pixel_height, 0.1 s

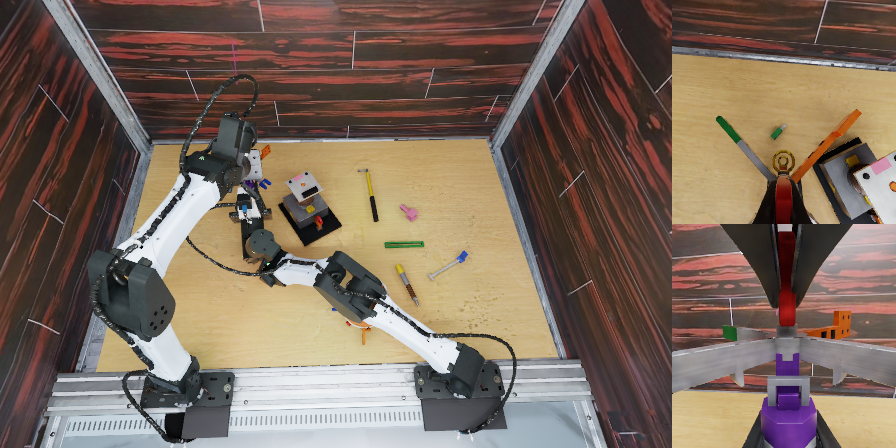R -211 782 565, -13 -28 95, 99 1 14, 27. L -212 700 574, -9 71 70, 99 0 13, 8. Camera 936, 1 86 50, 100 -1 0

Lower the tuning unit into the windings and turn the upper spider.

R250188143499500497473 L243163236500500500492
